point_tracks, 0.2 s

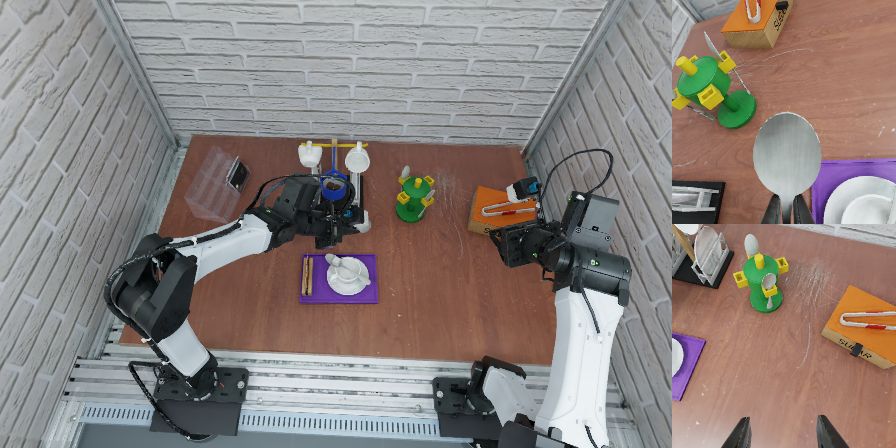R 326 17 744, -18 -20 96, 97 -21 13, 40. L 41 12 902, 80 11 58, 3 97 -23, 9. Camera 932, -1 -54 -84
0: (547.8, 249.5, 0.628)
1: (490.0, 236.1, 0.740)
2: (518.0, 229.7, 0.748)
10: (310.5, 223.5, 0.832)
11: (353.7, 235.3, 0.899)
12: (353.2, 223.2, 0.906)

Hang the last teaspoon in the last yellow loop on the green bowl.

0: (547.8, 249.4, 0.628)
1: (489.9, 236.2, 0.740)
2: (518.1, 229.7, 0.748)
10: (331.9, 201.9, 0.840)
11: (379.0, 196.6, 0.889)
12: (375.8, 189.1, 0.895)
